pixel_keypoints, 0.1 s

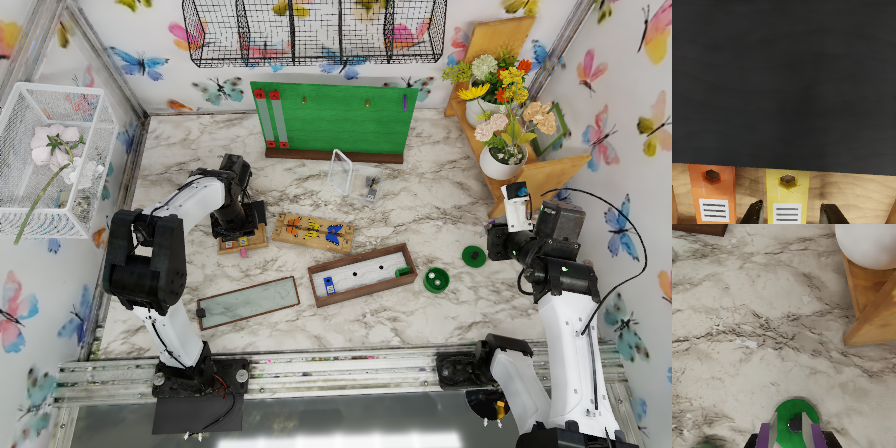R 334 10 809, -8 -30 95, 99 -10 5, 31. L -233 31 968, 1 45 89, 97 -22 10, 29. Camera 901, 0 -45 -89

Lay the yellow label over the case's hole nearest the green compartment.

R690538500648509500669505500 L396486507416517505399523506
